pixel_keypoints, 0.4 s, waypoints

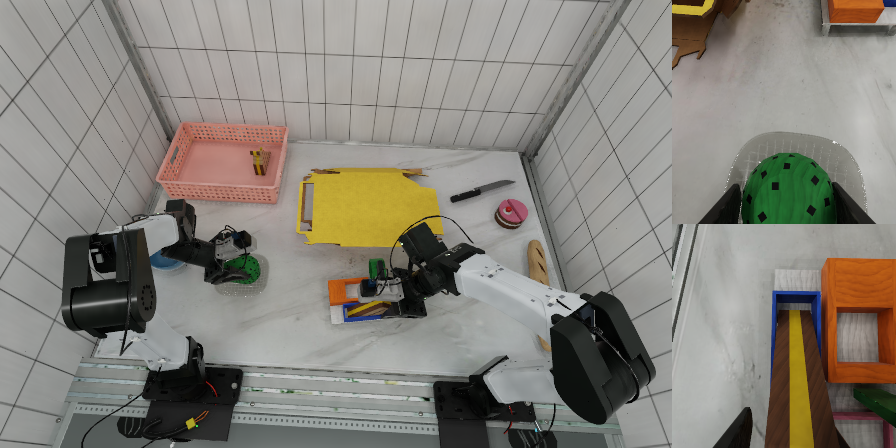R 109 184 825, -51 51 70, -10 -84 54, 39. L -218 101 894, 69 32 65, 14 82 -55, 63. Camera 856, 1 -56 -83

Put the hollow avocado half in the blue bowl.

R603569432567627436560583443 L356516427407549445406526424
